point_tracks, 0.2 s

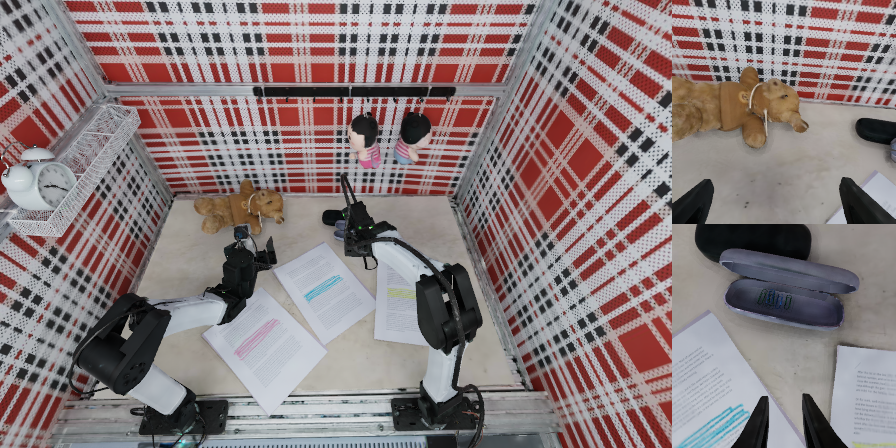R 74 71 955, -2 15 99, 100 -1 2, 26. L -241 53 910, -3 -60 80, 100 -8 -2, 91. Camera 899, 1 -63 -78
0: (363.9, 243.1, 0.837)
1: (352.3, 246.7, 0.955)
2: (366.9, 246.5, 0.956)
10: (246.9, 271.1, 0.814)
11: (273.5, 240.5, 0.909)
12: (236.4, 243.4, 0.911)

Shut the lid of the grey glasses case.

0: (360.9, 241.9, 0.841)
1: (349.2, 244.9, 0.959)
2: (363.6, 244.4, 0.961)
10: (218.2, 282.0, 0.798)
11: (246.0, 243.6, 0.876)
12: (207.2, 246.8, 0.877)
